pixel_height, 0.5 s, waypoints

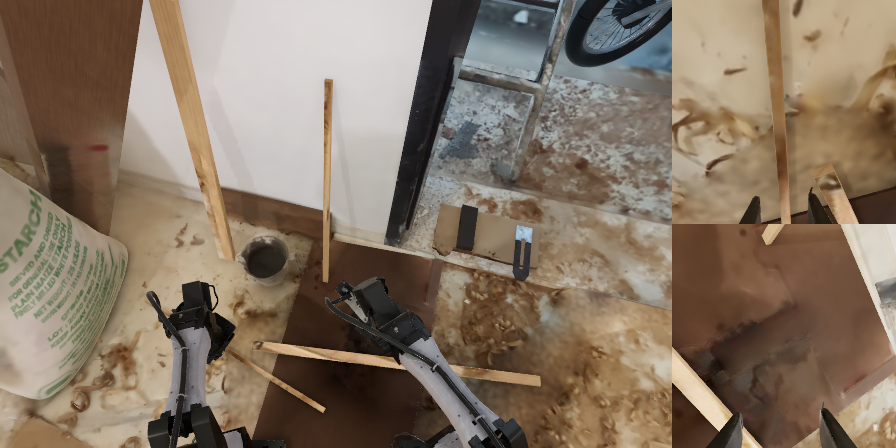R 76 1016 297, -10 89 45, 64 -29 72, 43. L -291 1093 243, -1 100 7, 54 -5 84, 25. Camera 1186, -1 89 46, 100 1 0

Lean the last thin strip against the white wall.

R396361064451439472502 L225348057492496498509
